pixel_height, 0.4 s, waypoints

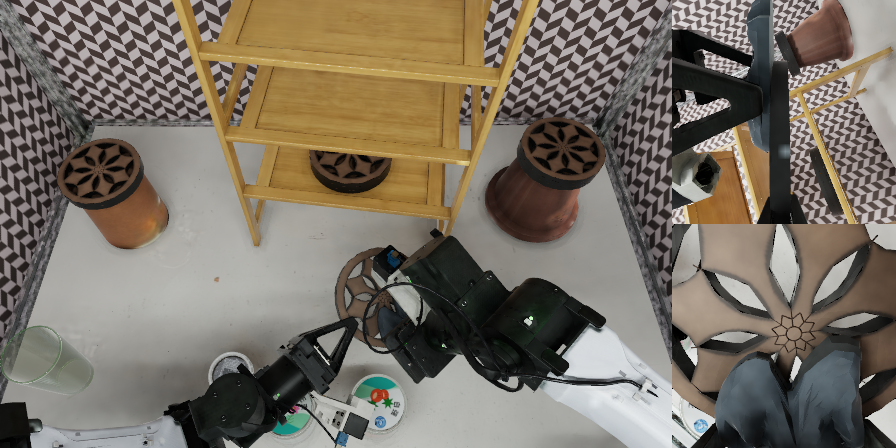R 95 637 211, -27 92 30, 74 0 67, 73. L 8 634 214, 74 1 68, -29 91 29, 9. Camera 830, -1 86 51, 100 1 0

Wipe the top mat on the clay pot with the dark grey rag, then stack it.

R386295212499501499459 L353327205503502496491
